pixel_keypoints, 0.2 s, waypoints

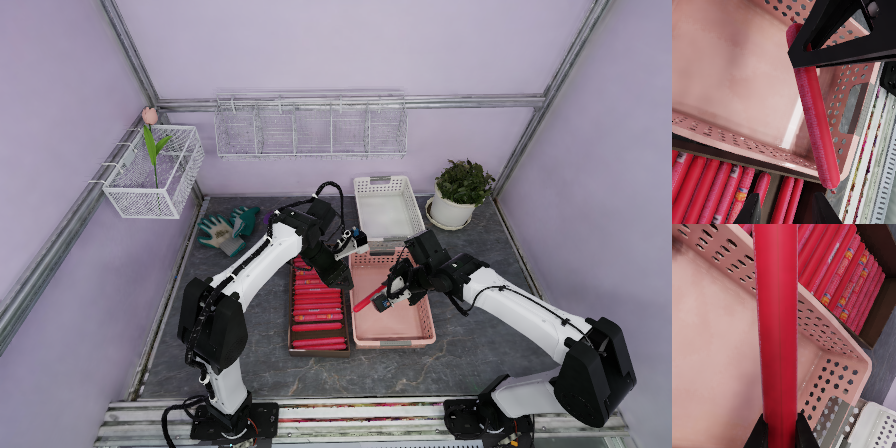R 136 164 818, -49 30 82, -50 -87 2, 16. L 27 147 784, 57 62 54, 36 39 -84, 31. Camera 870, 0 -64 -77

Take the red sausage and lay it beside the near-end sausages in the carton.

R582576495547585492543572484 L490539504529587479517577491
